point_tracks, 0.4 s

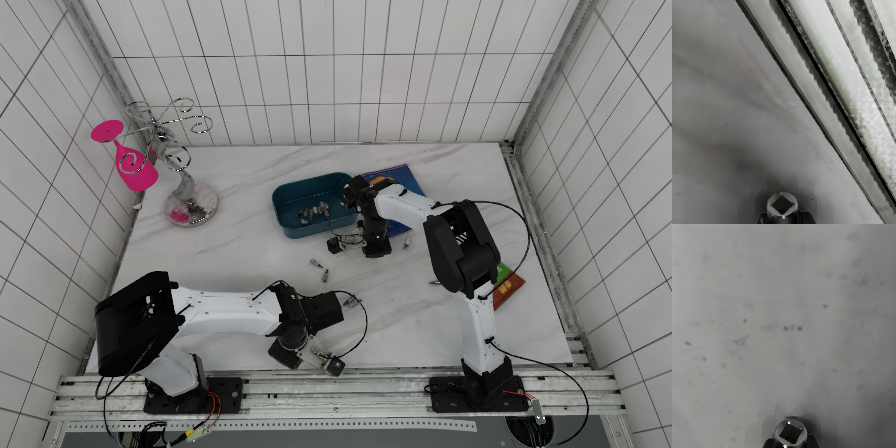R 95 77 1032, 3 56 83, -18 -82 55, 10. L -86 288 887, 0 56 83, -52 71 -48, 10. Camera 909, -1 -57 -82
0: (374.9, 228.3, 0.933)
1: (373.7, 258.4, 1.024)
2: (371.0, 248.5, 1.041)
10: (292.6, 334.2, 0.788)
11: (293.8, 357.7, 0.880)
12: (301.5, 345.9, 0.894)

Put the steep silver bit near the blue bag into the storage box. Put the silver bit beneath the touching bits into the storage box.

0: (376.7, 206.8, 0.863)
1: (369.6, 236.7, 0.962)
2: (370.2, 229.6, 0.972)
10: (292.1, 335.3, 0.790)
11: (294.8, 356.4, 0.885)
12: (299.8, 348.7, 0.895)
